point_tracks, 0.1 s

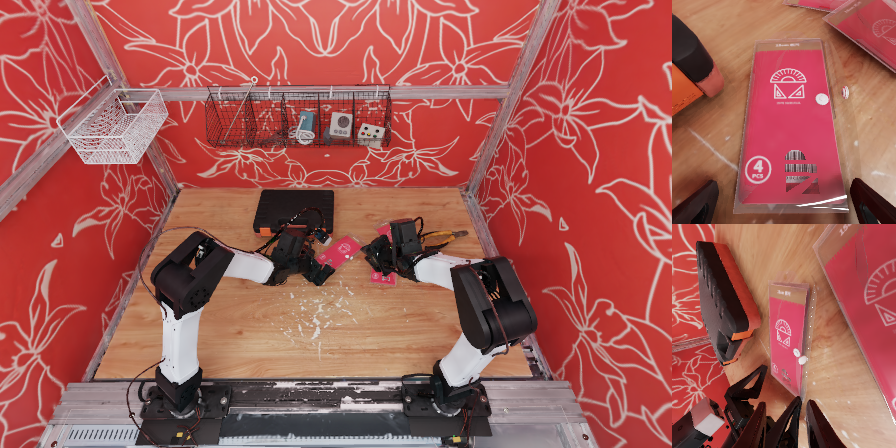R 91 87 947, -53 0 85, 44 86 27, 30. L -46 120 1007, 55 4 83, 69 54 -48, 93. Camera 848, 0 -67 -74
0: (394.3, 256.9, 0.845)
1: (363.3, 246.2, 0.941)
2: (370.2, 260.2, 0.954)
10: (296.5, 264.5, 0.907)
11: (333.7, 273.1, 0.979)
12: (309.8, 251.5, 1.034)

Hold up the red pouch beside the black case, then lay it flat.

0: (394.3, 256.9, 0.845)
1: (363.3, 246.2, 0.941)
2: (370.1, 260.2, 0.954)
10: (296.3, 265.7, 0.909)
11: (333.2, 274.5, 0.982)
12: (309.2, 253.0, 1.036)
